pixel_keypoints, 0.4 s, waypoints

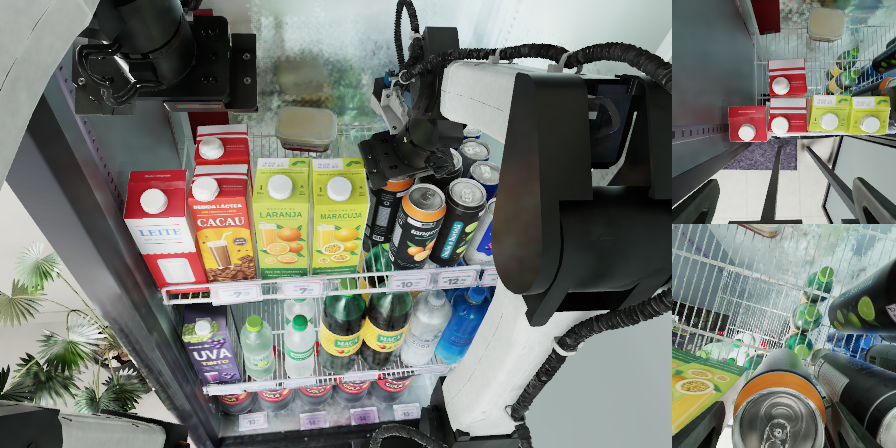R 85 -78 712, -21 26 94, 93 -26 28, 77. L -140 -113 439, -10 14 99, 99 -3 10, 94. Camera 654, 6 -62 -79

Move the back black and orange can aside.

R586379507529440508584420504
